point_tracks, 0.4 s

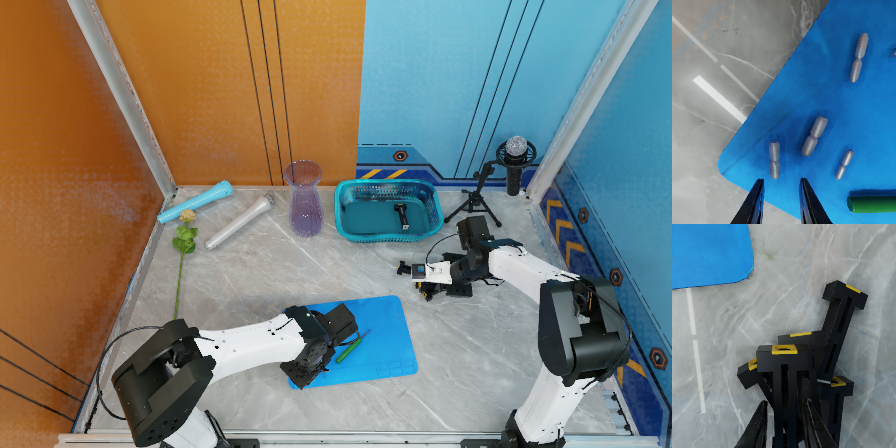R 260 151 986, -30 38 88, 2 -92 40, 25. L -62 320 863, -6 54 84, 68 -60 43, 26. Camera 900, 1 -64 -77
0: (466.8, 270.5, 0.881)
1: (439.5, 292.2, 0.977)
2: (437.9, 274.8, 0.995)
10: (308.1, 354.6, 0.762)
11: (315.4, 360.5, 0.873)
12: (300.6, 376.3, 0.853)

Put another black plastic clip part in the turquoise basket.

0: (465.4, 274.3, 0.890)
1: (438.4, 295.2, 0.986)
2: (436.9, 278.1, 1.004)
10: (308.1, 354.6, 0.762)
11: (315.5, 360.3, 0.873)
12: (300.5, 376.4, 0.853)
